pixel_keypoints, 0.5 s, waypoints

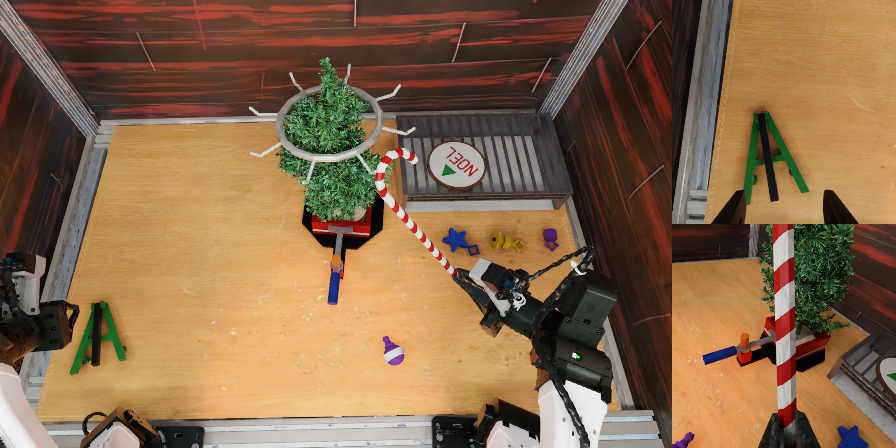R 203 86 733, -70 -43 57, 61 -78 15, 10. L -452 143 740, -4 -13 99, 100 -9 3, 42. Camera 924, -2 -46 -89

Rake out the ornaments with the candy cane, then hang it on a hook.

R693639497620589504626575503 L177673500243628500208633500
